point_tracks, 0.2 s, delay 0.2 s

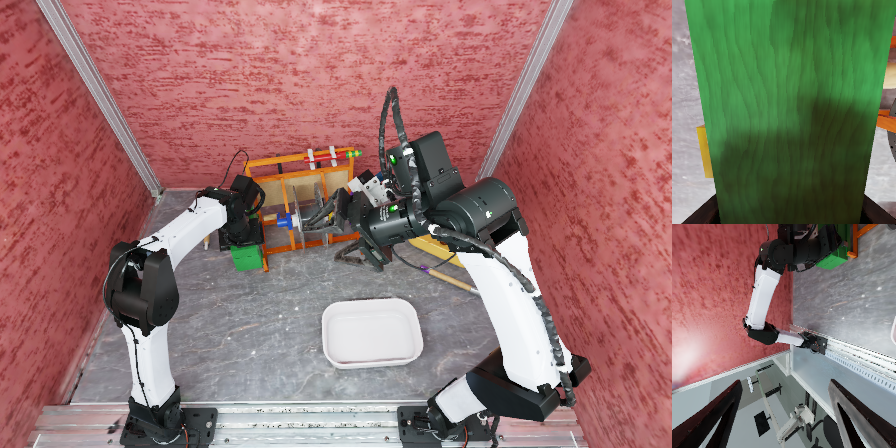R -15 28 528, -85 26 46, 52 56 64, 87. L -255 57 952, -7 42 90, 97 -17 15, 70. Camera 883, 0 -63 -77
0: (398.3, 221.2, 0.473)
1: (306.9, 222.8, 0.493)
2: (344.0, 258.6, 0.562)
10: (237.0, 226.6, 0.844)
11: (261.5, 241.5, 0.959)
12: (229.0, 247.0, 0.945)

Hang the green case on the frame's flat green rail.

0: (398.3, 221.2, 0.472)
1: (306.6, 222.6, 0.493)
2: (344.1, 258.7, 0.562)
10: (239.0, 231.2, 0.863)
11: (260.5, 246.0, 0.977)
12: (233.3, 250.7, 0.966)
